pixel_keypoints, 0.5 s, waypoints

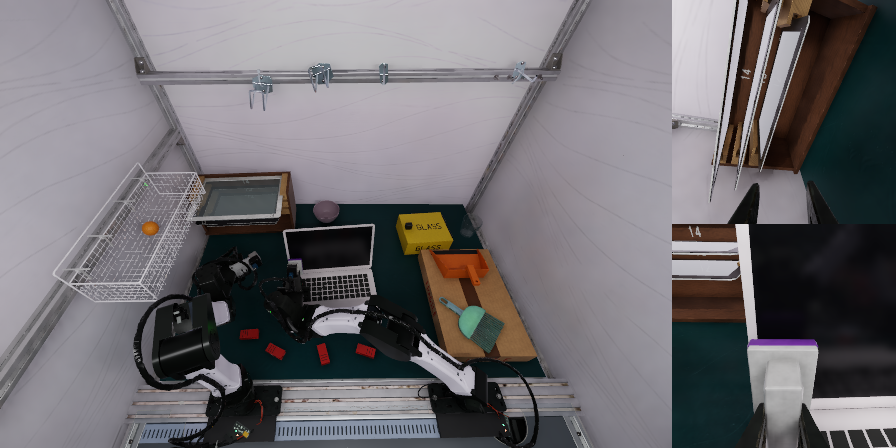R -138 171 920, -5 -60 80, 100 -4 3, 20. L -341 99 923, -3 -61 79, 29 75 59, 32. Camera 890, 0 -66 -75

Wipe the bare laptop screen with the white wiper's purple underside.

R457619501457575502463576501 L392556559401522545397505530
